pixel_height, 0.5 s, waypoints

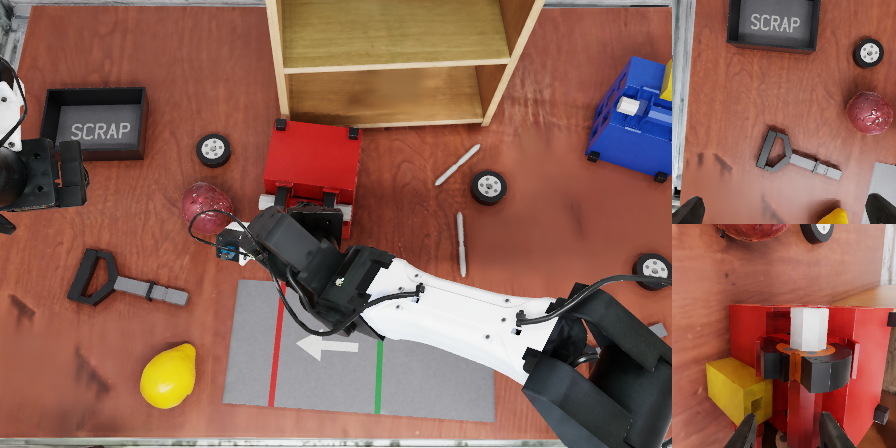R -37 767 313, -15 69 71, 9 -71 70, 38. L -322 612 293, -5 93 36, 99 0 13, 94. Camera 855, 0 93 37, 100 0 0

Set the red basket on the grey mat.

R303213082499502503499 L036184243500500500500
